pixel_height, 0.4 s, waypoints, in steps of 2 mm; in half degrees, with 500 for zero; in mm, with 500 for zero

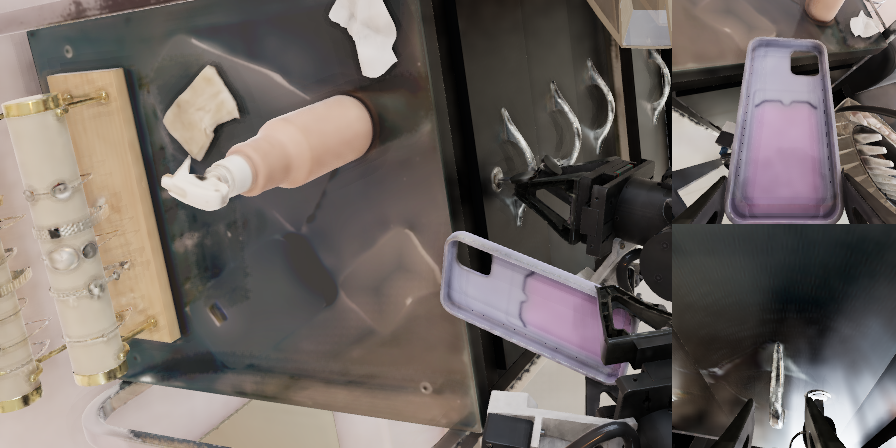R -270 788 -292, -99 15 -1, -15 -99 -1, 33. L -143 591 -327, -65 72 24, 9 -24 97, 78. Camera 1543, -49 79 -38, 85 53 0

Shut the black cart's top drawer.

R539186378500500500480 L606344476500500500489
